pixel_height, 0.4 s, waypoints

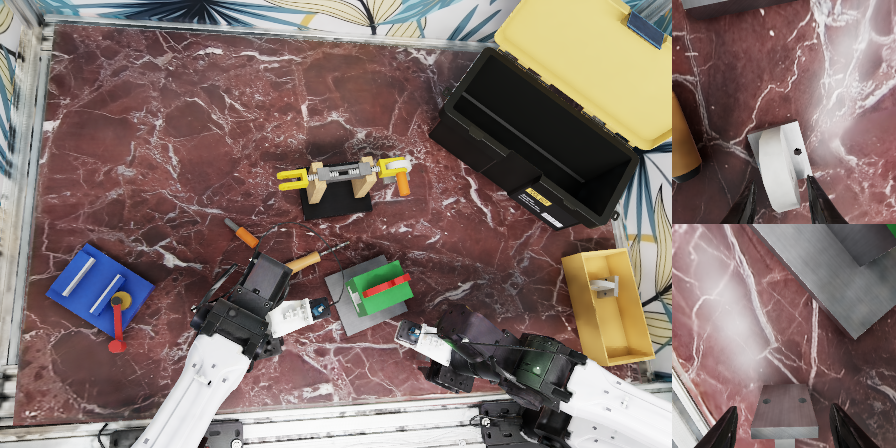R 309 813 -10, -24 97 7, 35 2 94, 64. L 27 825 33, 23 97 5, 23 0 -97, 36. Camera 857, 17 96 24, 98 -17 0

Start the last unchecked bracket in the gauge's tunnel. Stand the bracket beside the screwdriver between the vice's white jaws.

R430350044501500500437 L267325033499475499501
